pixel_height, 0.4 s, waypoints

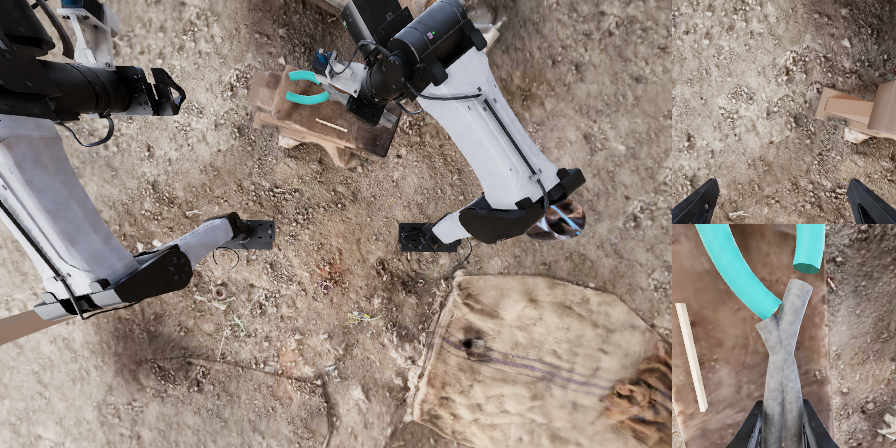R 49 484 248, -23 95 21, 40 -11 91, 28. L -338 414 231, 0 89 45, 100 0 0, 94. Camera 718, 0 100 -3, 100 0 0

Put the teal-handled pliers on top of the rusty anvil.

R354109226495496504513 L154094304500500500501
